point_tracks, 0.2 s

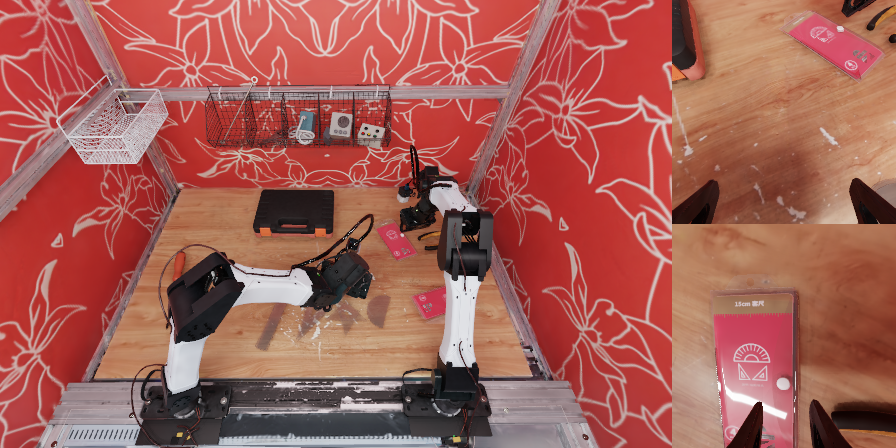R 237 13 1058, -23 47 85, 92 -18 34, 35. L 41 142 917, 28 -9 96, 93 29 -24, 93. Camera 848, 0 -67 -74
0: (424.2, 209.7, 0.955)
1: (400.3, 229.6, 1.048)
2: (414.3, 226.6, 1.067)
10: (338.9, 284.5, 0.802)
11: (368.9, 279.7, 0.903)
12: (332.0, 267.0, 0.931)

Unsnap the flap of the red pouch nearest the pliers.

0: (421.7, 208.4, 0.967)
1: (399.2, 231.1, 1.055)
2: (413.2, 228.0, 1.075)
10: (338.9, 284.5, 0.802)
11: (368.9, 279.8, 0.903)
12: (331.9, 267.1, 0.931)
